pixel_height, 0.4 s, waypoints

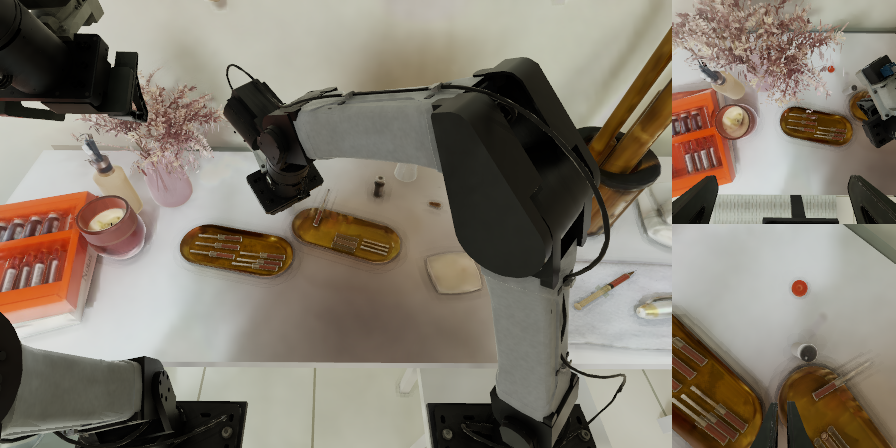R -87 478 442, -17 89 42, 83 -10 55, 8. L -264 253 362, 0 88 47, 100 1 0, 92. Camera 573, 1 78 62, 100 -1 0

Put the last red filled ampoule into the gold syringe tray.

R317170092534591508499 L099112320500500500501
